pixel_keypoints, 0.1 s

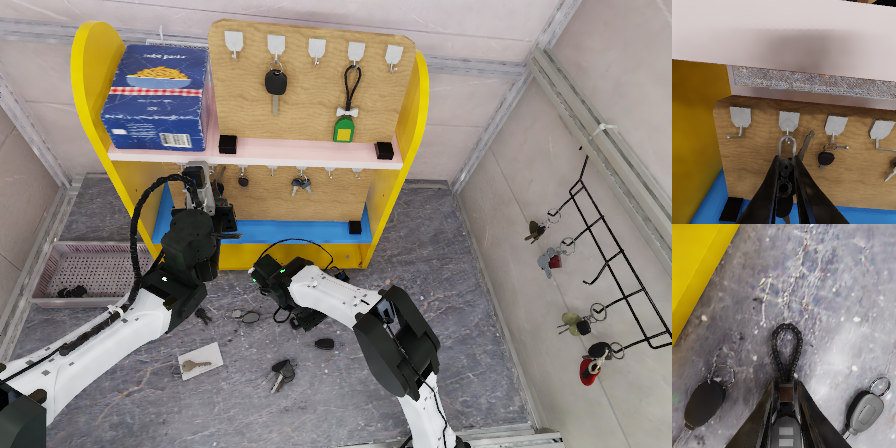R -50 210 890, 21 36 91, 56 71 -42, 25. L -240 -72 695, -12 -79 61, 99 -6 12, 15. Camera 861, 14 -57 -81

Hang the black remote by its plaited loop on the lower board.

R465617499476621497482638501 L370517507384440504368441505
